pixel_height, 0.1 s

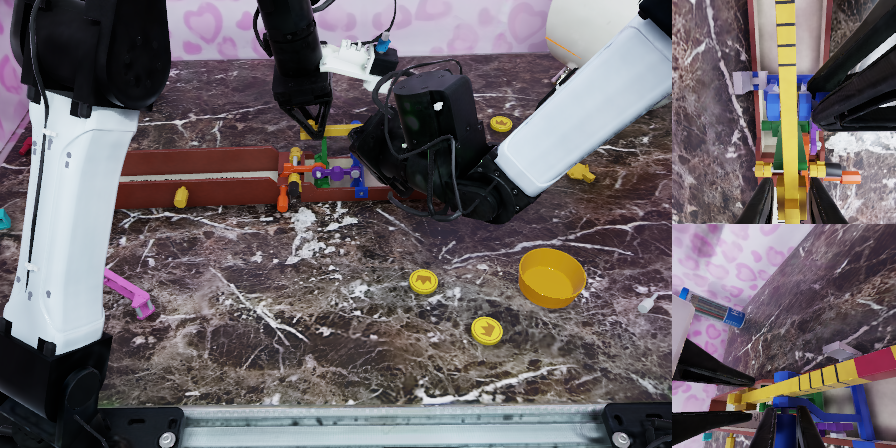R 23 441 579, -47 35 81, 61 80 1, 12. L -36 433 602, 16 99 0, 2 0 -100, 25. Camera 540, -2 72 70, 100 2 0

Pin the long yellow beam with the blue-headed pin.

R361138099500501500496 L316124107500500500499
